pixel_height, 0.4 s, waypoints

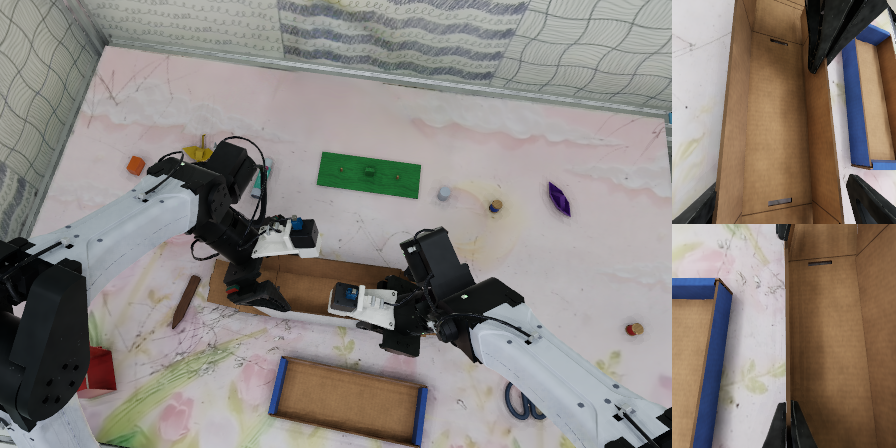R 50 727 114, -60 80 1, 13 9 99, 3. L -69 708 176, 61 71 -35, -13 -34 -93, 87. Camera 767, 1 94 35, 100 -1 0

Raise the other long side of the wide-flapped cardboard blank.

R365319041503501499497 L286285062500500503501
